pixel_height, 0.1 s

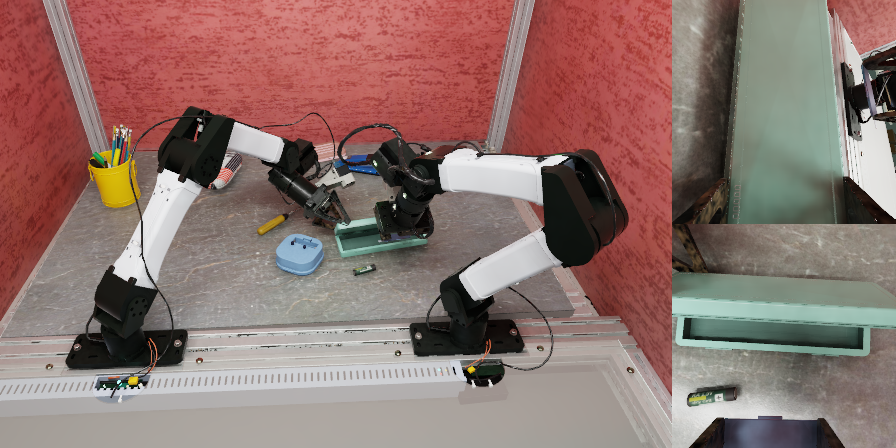R 124 638 809, -10 88 47, 97 0 22, 55. L 17 681 895, 79 45 -43, 10 -77 -63, 66. Camera 732, 0 61 80, 100 0 0

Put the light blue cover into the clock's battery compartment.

R396227105505501502497 L346223049536496508490
